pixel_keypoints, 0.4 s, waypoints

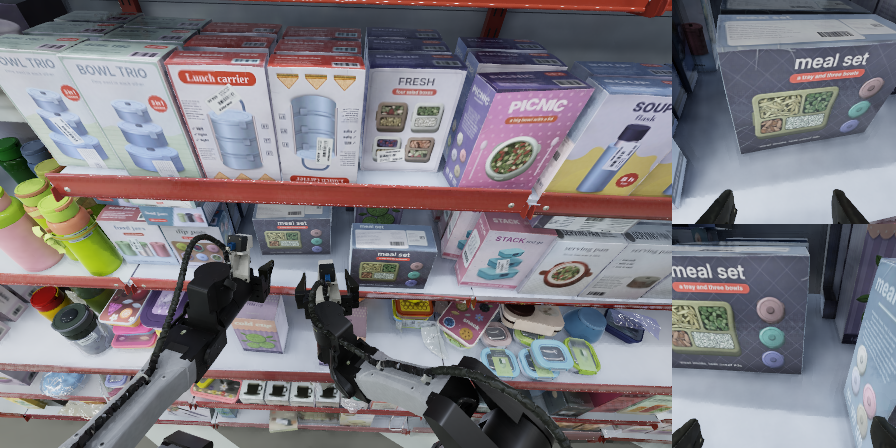R -24 121 724, -10 -64 76, 100 -7 7, 93. L -174 89 711, 23 -45 86, 97 13 -19, 55. Camera 1005, 2 -70 -72

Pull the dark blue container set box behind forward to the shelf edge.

R483625537459563535506560530 L390593524434549522402542522
